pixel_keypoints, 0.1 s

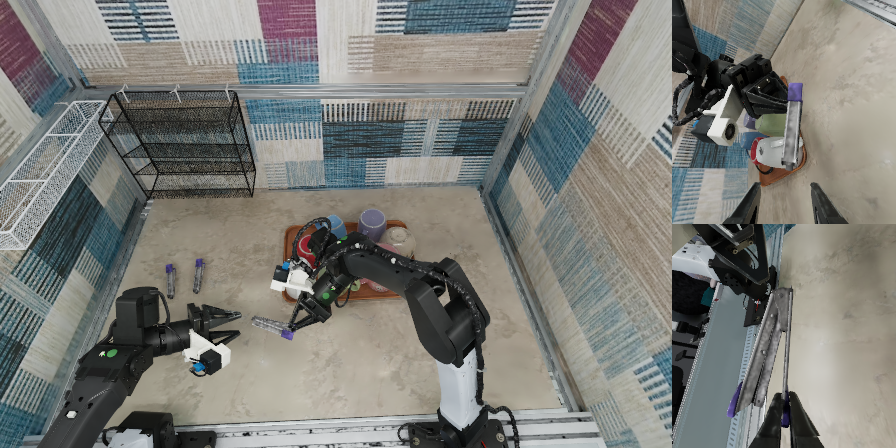R -94 222 789, -67 73 9, -7 -19 98, 6. L -210 208 746, 83 -5 55, -13 95 27, 39. Camera 883, -2 -64 -77

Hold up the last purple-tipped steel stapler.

R495594501458656504459651496 L337669499399670500400629498
